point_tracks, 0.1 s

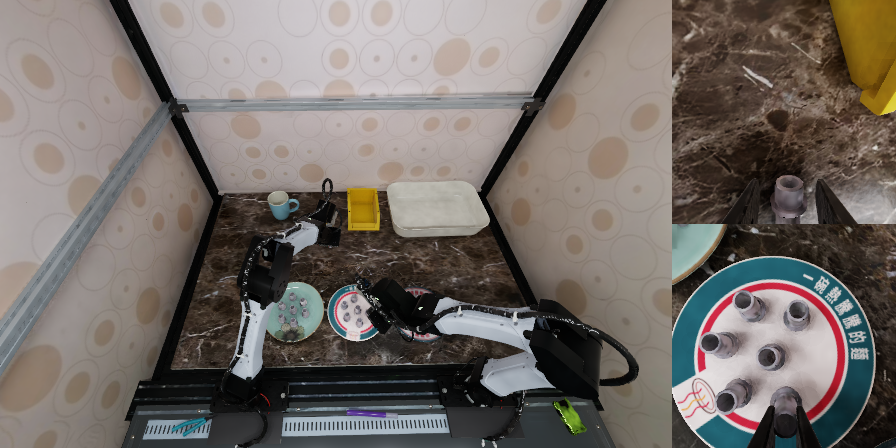R 106 263 837, -40 25 88, 67 -58 47, 14. L -17 54 1049, 23 17 96, 96 12 -25, 37. Camera 877, 0 -62 -78
0: (394.7, 312.8, 0.732)
1: (367.8, 315.5, 0.829)
2: (374.8, 307.3, 0.845)
10: (322.6, 234.1, 0.934)
11: (338.8, 239.4, 1.041)
12: (324.4, 237.4, 1.056)

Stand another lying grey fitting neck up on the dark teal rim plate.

0: (393.3, 314.4, 0.740)
1: (368.5, 317.1, 0.840)
2: (374.3, 310.3, 0.853)
10: (322.7, 234.9, 0.937)
11: (338.8, 240.5, 1.044)
12: (324.3, 238.3, 1.059)
